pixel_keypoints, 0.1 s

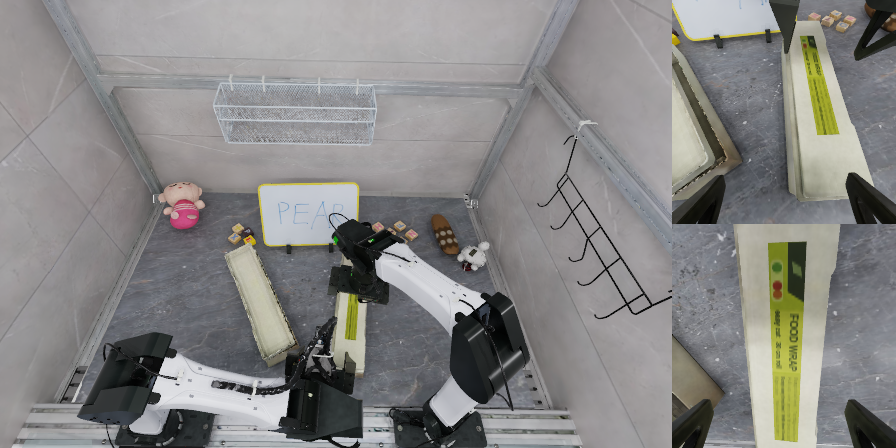R 46 175 813, -12 52 84, 98 18 3, 93. L -26 288 720, 11 -24 96, 99 12 -8, 93. Camera 869, 2 -64 -77

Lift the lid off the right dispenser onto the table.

L484781480520716477468700478
